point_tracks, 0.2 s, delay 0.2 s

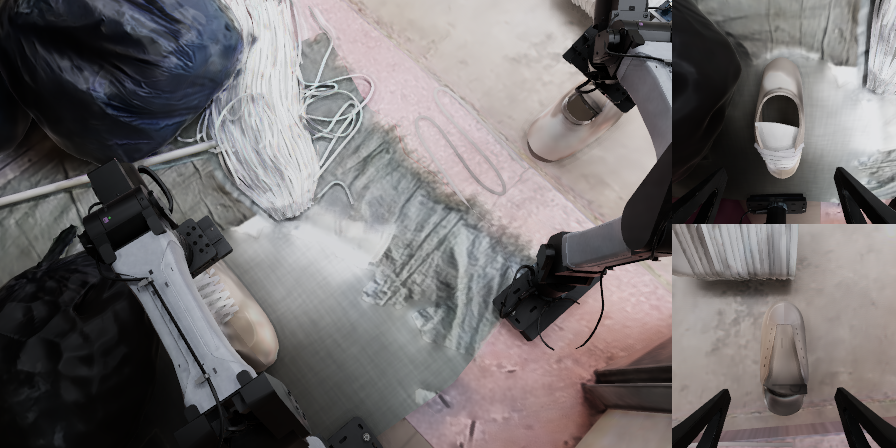R 468 -255 889, 45 -9 89, 62 75 -24, 94. L -219 69 777, -1 29 96, 79 -58 18, 94. Camera 933, 0 -30 -95
0: (610.4, 62.2, 0.783)
1: (584.7, 53.0, 0.903)
2: (634.6, 98.1, 0.875)
10: (165.1, 251.3, 0.662)
11: (221.6, 247.9, 0.787)
12: (157.4, 293.5, 0.766)

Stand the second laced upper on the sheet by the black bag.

0: (610.4, 62.1, 0.783)
1: (584.6, 52.9, 0.903)
2: (634.7, 98.2, 0.875)
10: (165.2, 254.3, 0.649)
11: (221.9, 248.9, 0.775)
12: (156.4, 295.5, 0.755)
